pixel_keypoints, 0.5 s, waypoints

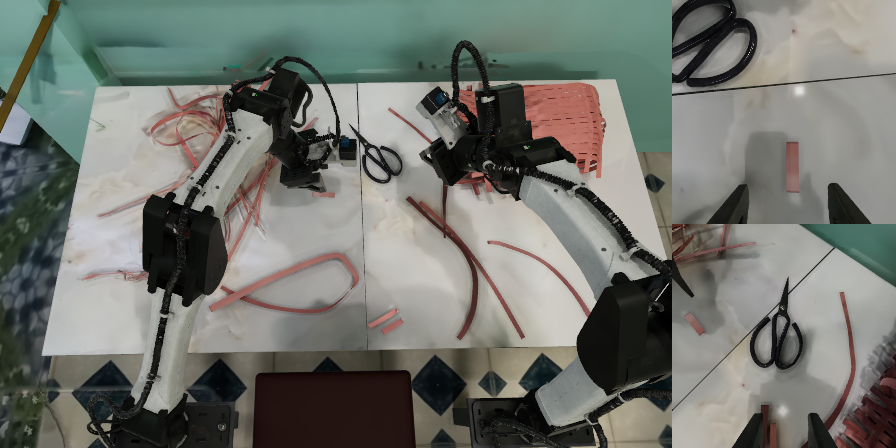R 169 -130 834, -44 -18 88, 75 -61 25, 27. L -28 -92 914, 48 36 80, -8 92 -38, 47. Camera 888, 0 -36 -93

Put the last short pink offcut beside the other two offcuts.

R641396500584404499604379501 L451404534483467532486426529
